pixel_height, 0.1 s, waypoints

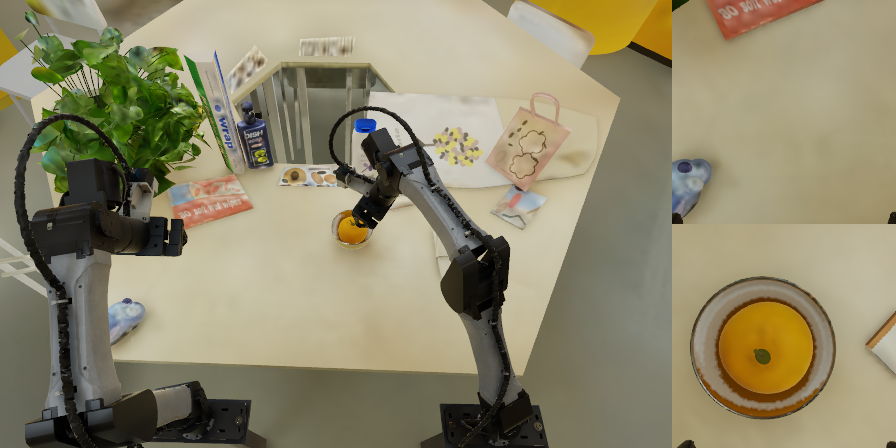R 73 801 547, -24 95 18, 53 -3 85, 85. L -335 637 376, 1 89 46, 100 0 -3, 93. Camera 945, -1 84 54, 100 1 0

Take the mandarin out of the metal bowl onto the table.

R367214138497499500499
